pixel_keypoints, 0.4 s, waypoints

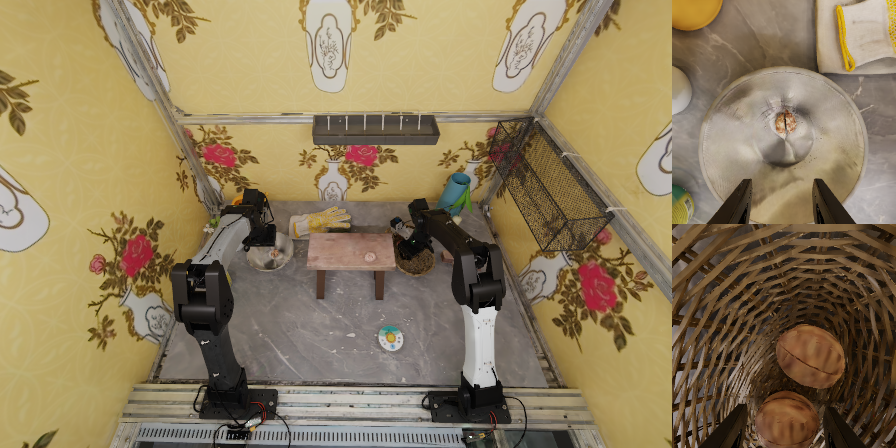R 267 106 1023, -9 50 86, 80 -47 37, 50. L -239 61 952, 3 34 94, 100 -1 -3, 40. Camera 890, -2 -63 -77

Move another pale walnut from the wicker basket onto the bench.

R583521502566550502576540498 L420510500440526500421526500
